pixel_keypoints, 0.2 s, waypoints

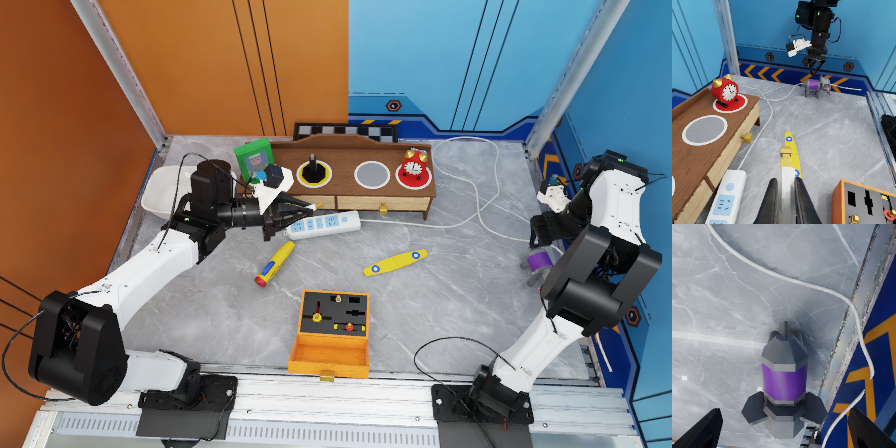R 486 41 886, 2 51 86, 99 -12 5, 84. L -59 -29 784, 95 -6 29, 22 80 -55, 12. Camera 905, -2 -54 -84

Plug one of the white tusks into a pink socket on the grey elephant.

R740493507693540503734534503 L410483500471485505470472496
